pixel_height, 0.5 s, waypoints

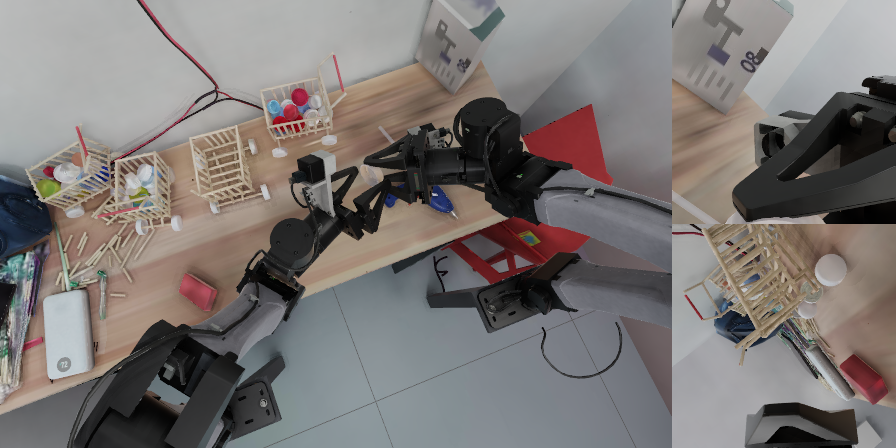R 65 605 223, -92 38 8, 27 78 -57, 42. L 51 600 206, 67 9 74, 65 -57 -51, 73. Camera 760, 0 98 21, 100 0 0

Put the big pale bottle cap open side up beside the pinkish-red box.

R375172154500500500490 L367178156499498500462
